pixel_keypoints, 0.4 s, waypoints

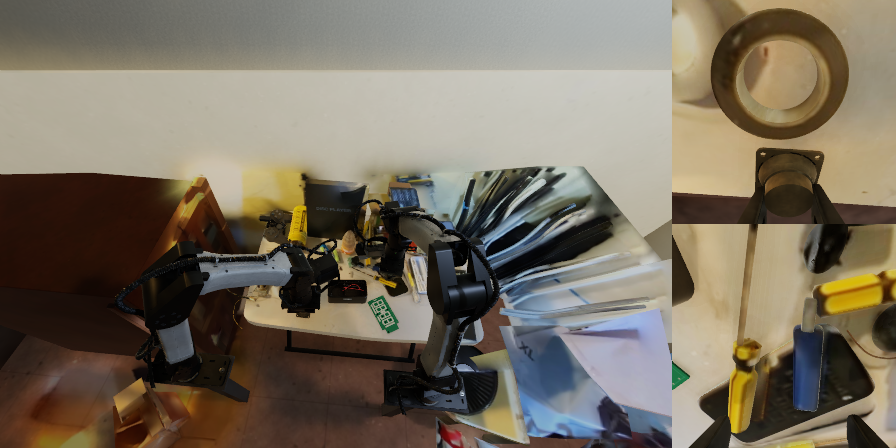R 170 143 889, -2 65 76, 21 -74 64, 68. L -95 248 808, -3 63 78, 100 1 2, 27. Camera 826, 2 -62 -79

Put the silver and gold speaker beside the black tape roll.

R559527496549577502553543499 L467602506477628506464628506
